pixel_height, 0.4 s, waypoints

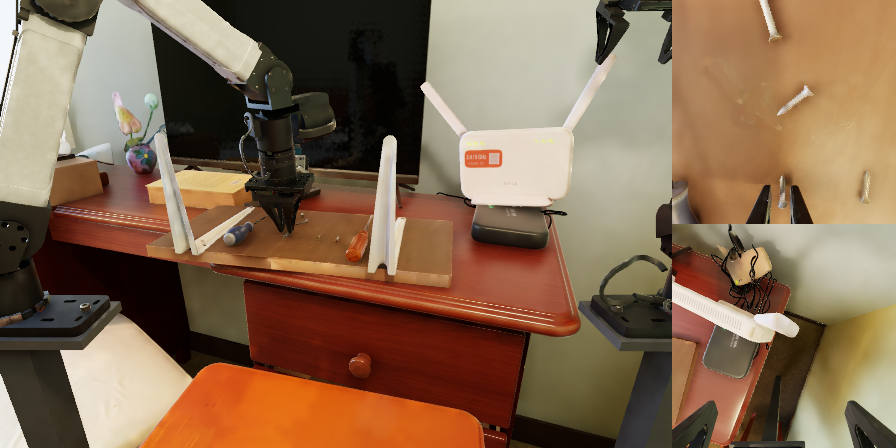R 463 -21 676, 1 89 45, 100 0 -3, 95. L -91 249 662, 3 99 16, 97 1 -25, 15. Camera 289, 0 35 94, 100 1 0

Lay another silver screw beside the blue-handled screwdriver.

R634055310 L290192093498492499507
